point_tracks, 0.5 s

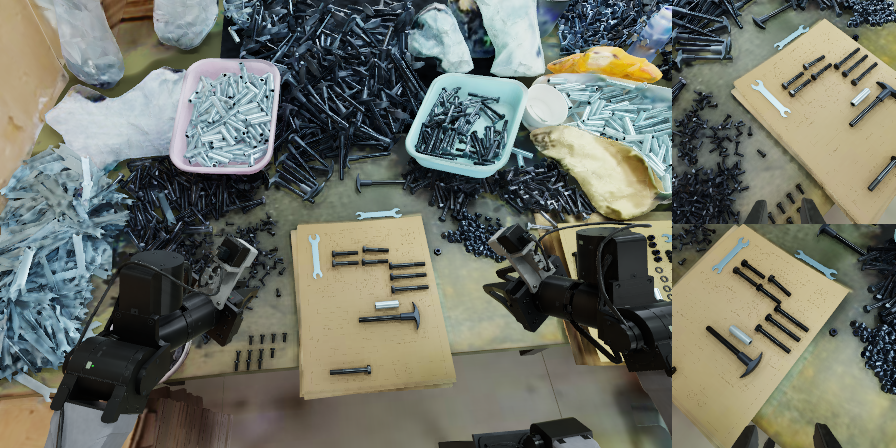R 262 94 649, -44 -6 90, 74 -59 32, 34. L -143 104 634, 45 -17 87, 79 52 -31, 21. Camera 870, -1 -48 -88
0: (567.8, 299.0, 0.542)
1: (486.9, 292.6, 0.641)
2: (507.1, 271.5, 0.658)
10: (186.9, 318.5, 0.529)
11: (255.2, 297.2, 0.627)
12: (236.5, 282.4, 0.640)

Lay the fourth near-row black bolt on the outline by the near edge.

0: (567.9, 298.8, 0.542)
1: (486.8, 292.7, 0.640)
2: (507.3, 271.4, 0.658)
10: (186.5, 317.2, 0.528)
11: (255.4, 295.2, 0.626)
12: (236.4, 280.2, 0.639)
